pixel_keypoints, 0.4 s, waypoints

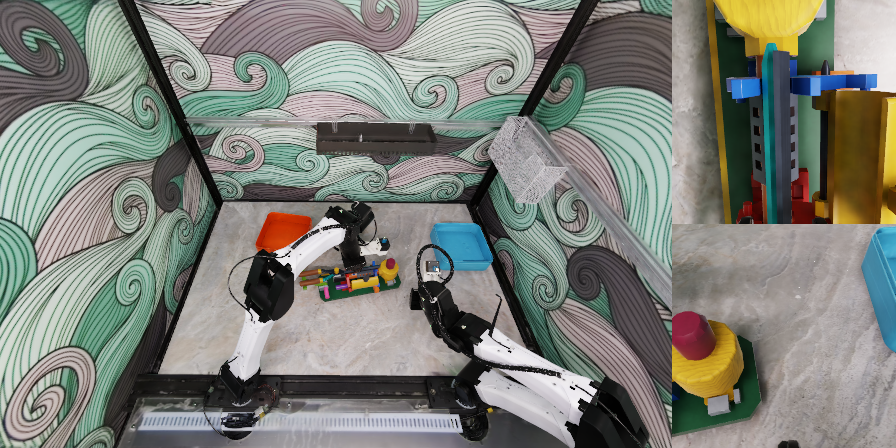R 257 181 835, 0 -33 94, 100 1 0, 0. L 68 136 886, 24 61 75, 18 74 -65, 28. Camera 887, 1 -65 -76

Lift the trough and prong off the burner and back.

R597625500581588500587588500 L509525474520568473515545481
